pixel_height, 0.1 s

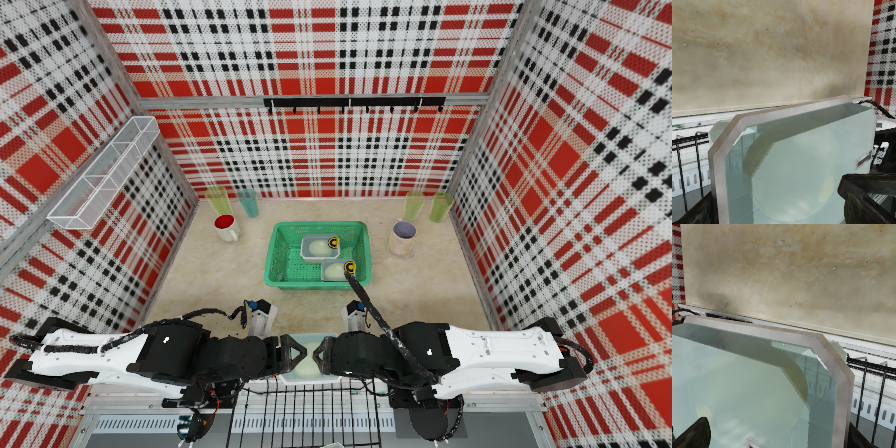R -19 641 158, -61 76 22, 79 62 4, 73. L -105 628 158, 62 74 26, 77 -64 0, 74. Camera 866, -1 76 65, 100 1 0

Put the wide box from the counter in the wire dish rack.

R311383235494508521499 L301385231492494478499
